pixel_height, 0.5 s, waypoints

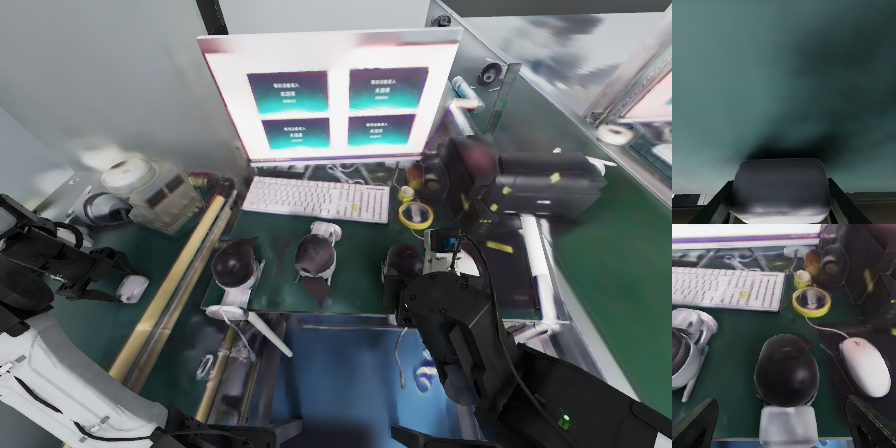R 130 372 179, 3 52 85, 100 0 -4, 91. L -495 498 218, 32 95 -4, 11 0 99, 59. Camera 521, -2 79 62, 100 3 0

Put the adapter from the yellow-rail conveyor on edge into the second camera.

R419274149500500500501 L117280060510516514459
